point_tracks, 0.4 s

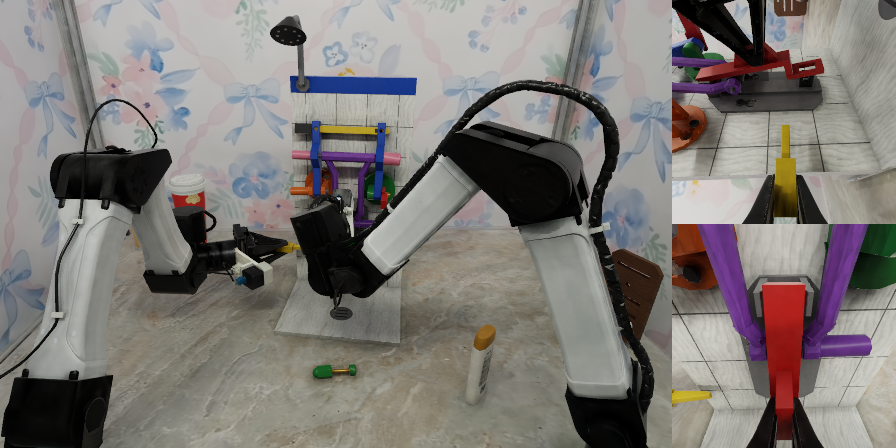R 17 40 795, 16 -20 97, 99 8 -14, 10. L -112 48 847, 93 -11 34, -4 91 41, 13. Camera 484, 1 -92 -40
0: (334.6, 263.4, 0.679)
1: (337.0, 244.2, 0.797)
2: (352.5, 245.6, 0.792)
10: (219.7, 256.2, 0.807)
11: (280.8, 255.1, 0.854)
12: (280.6, 240.5, 0.840)

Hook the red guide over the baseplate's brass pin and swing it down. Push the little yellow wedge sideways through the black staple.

0: (335.6, 274.4, 0.696)
1: (340.2, 244.7, 0.808)
2: (350.5, 245.5, 0.805)
10: (219.7, 256.3, 0.806)
11: (280.8, 252.3, 0.851)
12: (280.6, 243.5, 0.843)
